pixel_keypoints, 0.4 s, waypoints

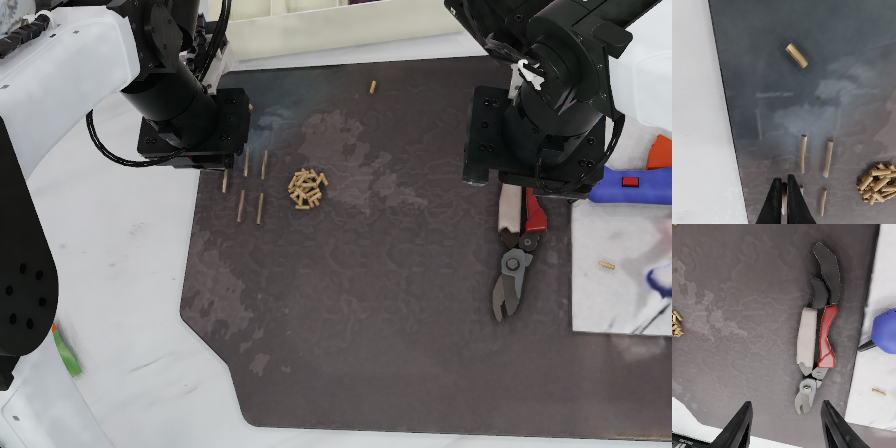R 149 -41 672, -5 31 95, 99 15 0, 52. L -117 -67 814, 23 34 91, 97 0 -25, 5. Camera 719, -18 -39 -90

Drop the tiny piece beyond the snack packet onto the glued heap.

R706347525646443526738454505 L343342519401427514368429516
